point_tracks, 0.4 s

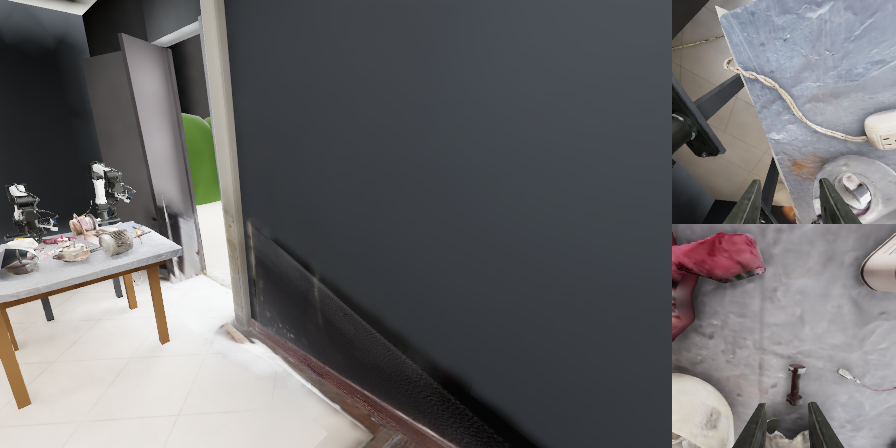R -1788 105 1931, 8 95 30, 79 13 -60, 29. L -1649 -127 2373, -21 91 35, 55 40 -73, 41. Camera 709, 0 -96 -28
0: (31.6, 222.4, 1.895)
1: (37.9, 240.7, 1.946)
2: (39.8, 242.0, 1.916)
10: (112.4, 191.5, 2.332)
11: (113.2, 208.4, 2.351)
12: (112.8, 205.4, 2.396)

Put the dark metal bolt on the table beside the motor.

0: (31.4, 221.5, 1.891)
1: (36.3, 240.4, 1.936)
2: (38.2, 241.5, 1.906)
10: (112.2, 191.4, 2.333)
11: (112.8, 208.3, 2.353)
12: (112.5, 205.1, 2.398)
